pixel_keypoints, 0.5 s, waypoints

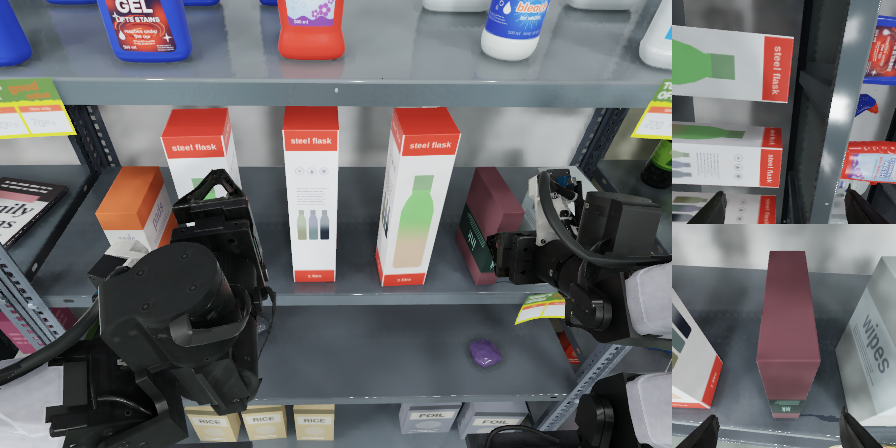R 267 24 625, -11 -25 96, 99 -6 9, 70. L -112 -18 438, -15 -70 70, -6 -70 -71, 70. Camera 200, 2 -73 -68

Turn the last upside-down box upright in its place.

R708532600639497581690493580 L388618500382427504402517497
